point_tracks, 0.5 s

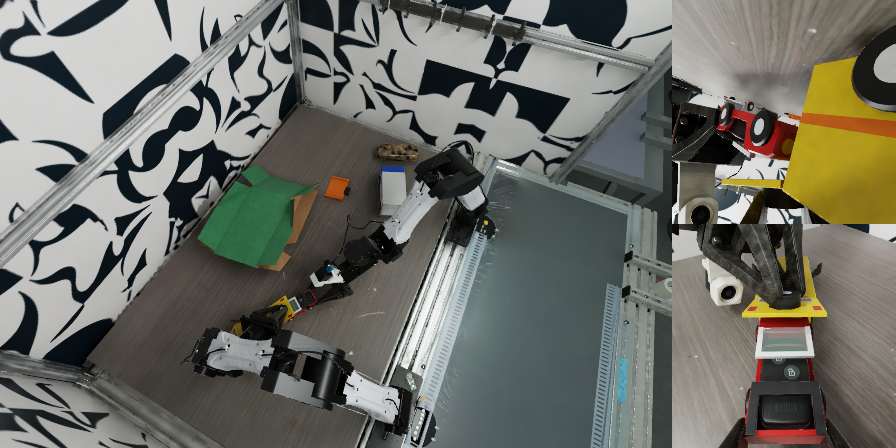R -57 192 915, -80 59 12, -50 -76 43, 43. L -142 222 862, 44 -41 80, -89 -15 42, 23. Camera 944, 0 -50 -87
0: (350.3, 269.3, 0.900)
1: (320.3, 304.7, 0.902)
2: (309.5, 285.2, 0.928)
10: (249.9, 343.6, 0.766)
11: (273.3, 308.8, 0.871)
12: (287.3, 313.2, 0.852)

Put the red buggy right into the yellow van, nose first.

0: (335.0, 279.0, 0.896)
1: (303.7, 312.0, 0.903)
2: (295.8, 296.6, 0.923)
10: (249.6, 343.6, 0.766)
11: (275.3, 309.4, 0.867)
12: (284.7, 312.4, 0.855)
